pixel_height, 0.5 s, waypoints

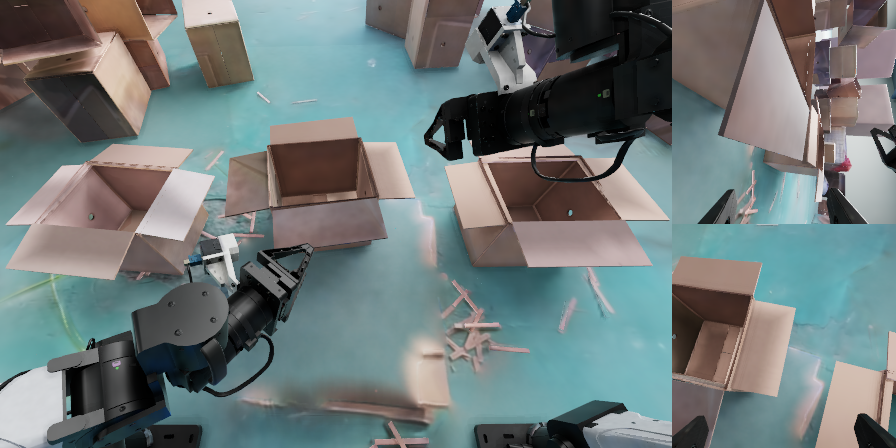R 169 260 333, -31 70 64, 94 10 33, 93. L -57 379 192, 56 30 78, 29 -94 16, 59. Camera 554, -1 82 57, 100 2 0

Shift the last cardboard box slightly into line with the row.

R497142306497505496501 L296260177508490482501
